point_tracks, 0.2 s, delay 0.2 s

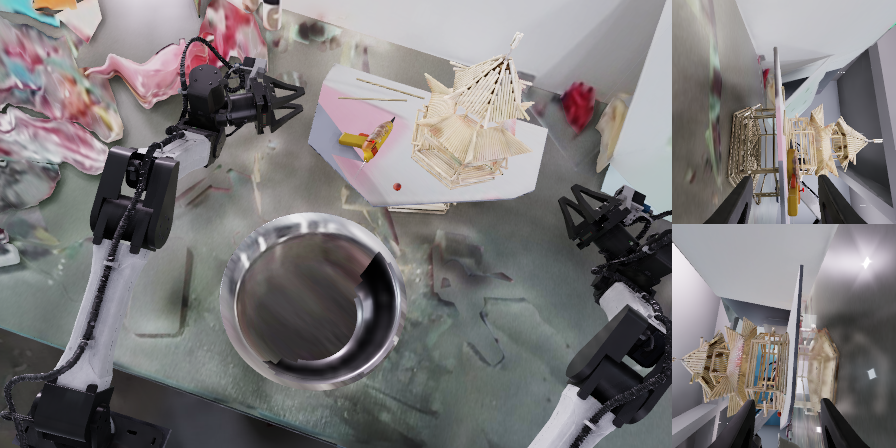R 446 -52 945, -56 -76 32, -6 42 91, 46. L -76 -244 982, 95 -21 23, 13 -42 -90, 47. Camera 859, 12 -47 -87
0: (618.6, 245.7, 0.907)
1: (580.2, 188.1, 0.915)
2: (563.2, 204.5, 0.976)
10: (236.9, 109.8, 0.954)
11: (298.6, 88.9, 0.952)
12: (296.6, 110.9, 1.012)

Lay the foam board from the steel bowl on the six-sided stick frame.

0: (613.4, 248.2, 0.919)
1: (576.3, 190.6, 0.930)
2: (557.9, 208.8, 0.988)
10: (234.7, 112.6, 0.961)
11: (295.8, 91.4, 0.962)
12: (293.9, 114.8, 1.021)
